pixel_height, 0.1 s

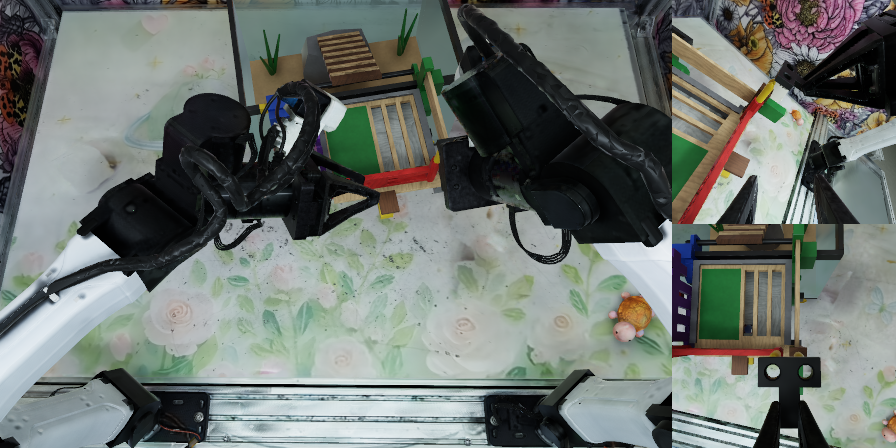R 135 531 262, -12 87 48, 98 3 18, 14. L 18 547 241, 92 35 16, 35 -56 -75, 41. Camera 844, -1 94 34, 100 2 0

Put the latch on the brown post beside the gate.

R465162311502502497486 L360189298500500500499
